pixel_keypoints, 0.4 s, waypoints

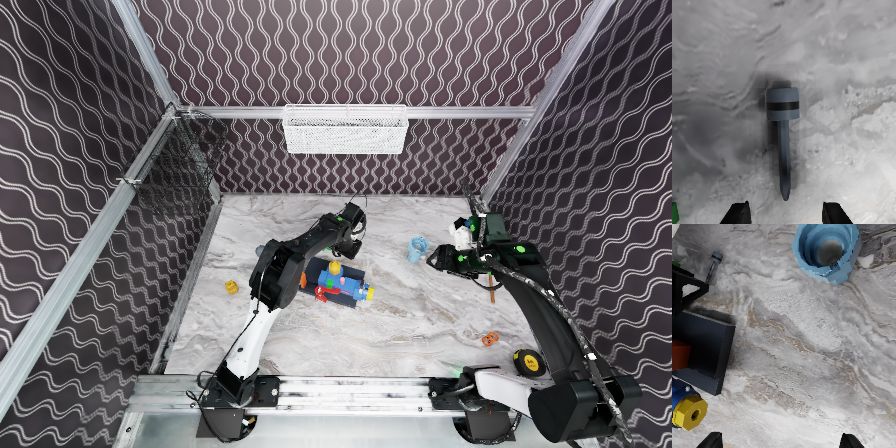R 282 109 764, -32 19 93, 92 29 25, 55. L 44 97 1008, 18 37 91, 84 42 -34, 36. Camera 890, 0 -62 -79

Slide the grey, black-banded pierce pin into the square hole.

R636555500590553499615564501 L509526526519544526509537522
